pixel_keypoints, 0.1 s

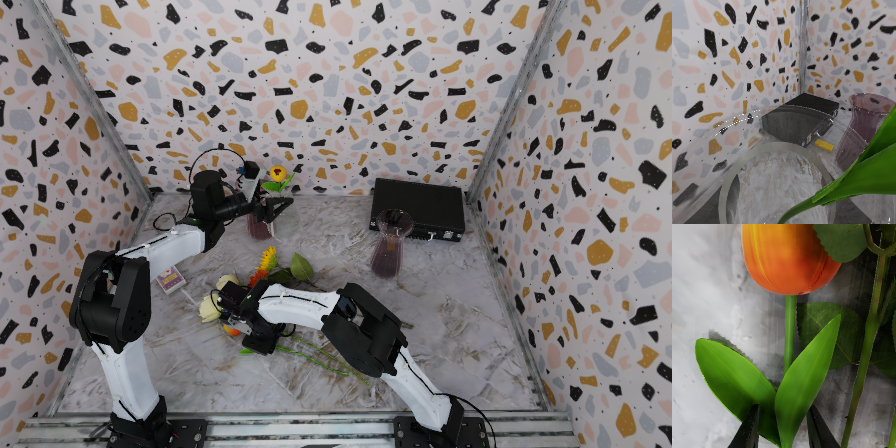R -180 303 882, -12 61 78, 34 -71 61, 34. L -138 -80 888, 84 -33 42, 53 65 -55, 62. Camera 888, 2 -65 -76

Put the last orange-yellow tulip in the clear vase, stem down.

R429652509429685519433674496 L403475500450462513443447488
